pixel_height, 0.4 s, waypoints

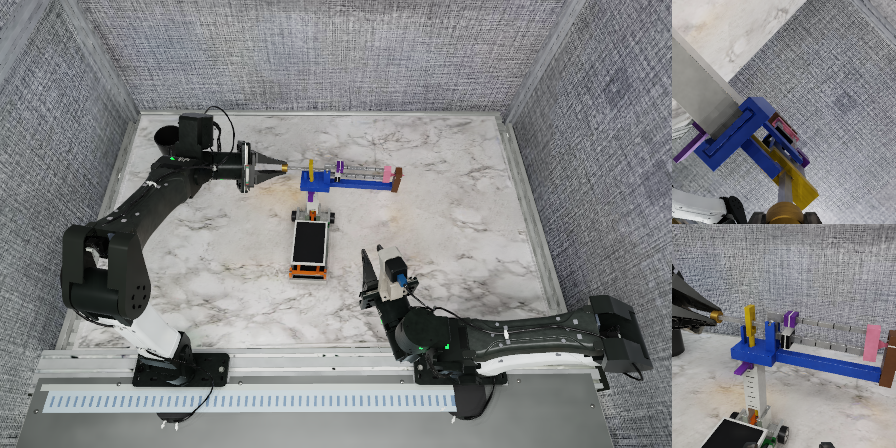R 80 671 310, -30 -2 95, 95 1 30, 28. L -107 693 523, 93 30 20, 7 -70 71, 18. Camera 923, 2 87 48, 100 -2 0

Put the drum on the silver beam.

R372254251500500500501 L280168227499500499482
